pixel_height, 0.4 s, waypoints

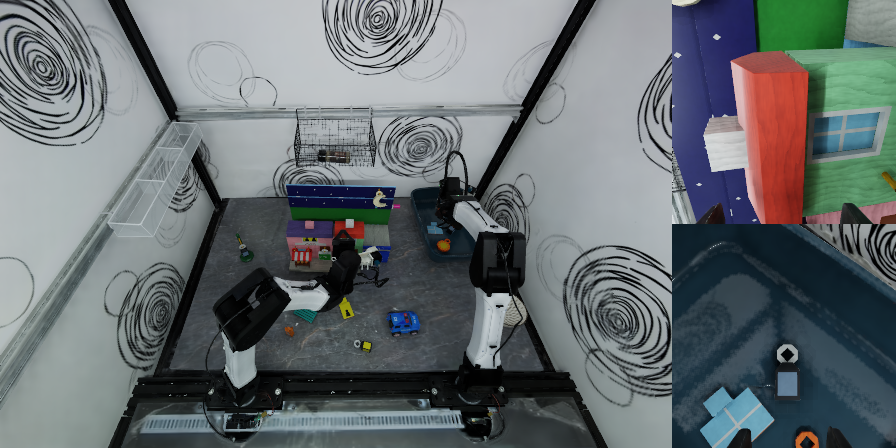R 443 777 672, 46 76 45, 70 -1 -71, 39. L 23 719 530, 3 17 98, -1 98 -17, 59. Camera 890, 0 77 64, 100 0 0

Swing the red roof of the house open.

R454219112502500500501 L344238165500501500501
